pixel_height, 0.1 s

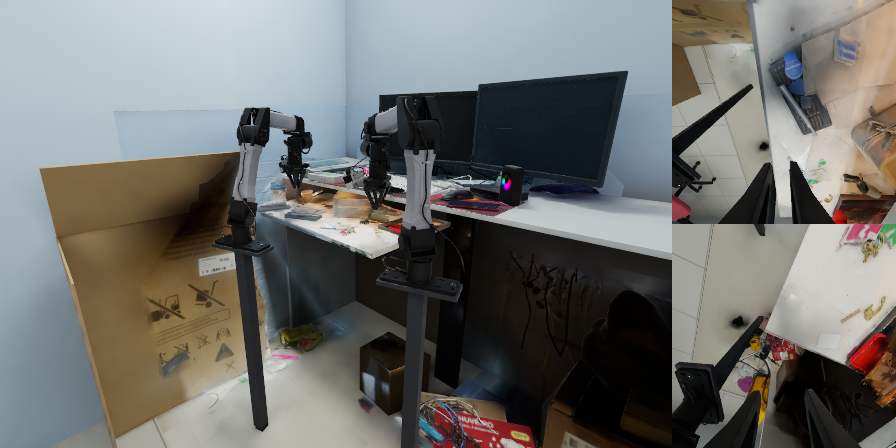R 127 292 1103, -2 100 1, 40 0 92, 42. L -173 294 1447, -1 100 -1, 78 2 63, 18. Camera 450, -1 31 95, 100 2 0

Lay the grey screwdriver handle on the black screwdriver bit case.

done
